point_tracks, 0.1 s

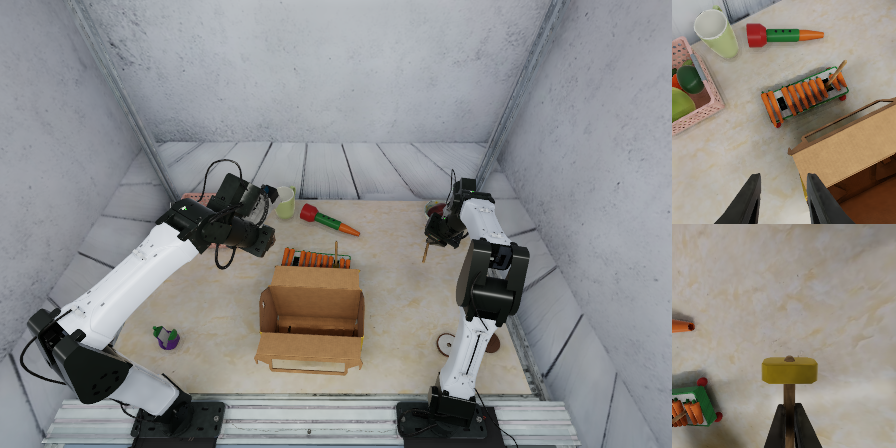R 286 50 960, -24 39 89, 85 53 0, 7. L -168 35 750, 23 15 96, 88 38 -27, 34. Camera 875, 1 -66 -75
0: (452.4, 225.1, 0.853)
1: (426.2, 238.0, 0.960)
2: (433.7, 242.7, 0.960)
10: (238.7, 232.6, 0.635)
11: (274.8, 243.2, 0.743)
12: (256.0, 234.1, 0.758)

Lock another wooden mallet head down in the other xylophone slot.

0: (445.6, 213.6, 0.816)
1: (414.9, 225.5, 0.919)
2: (419.8, 230.0, 0.921)
10: (253.8, 222.6, 0.632)
11: (287.7, 233.7, 0.741)
12: (268.3, 224.4, 0.755)
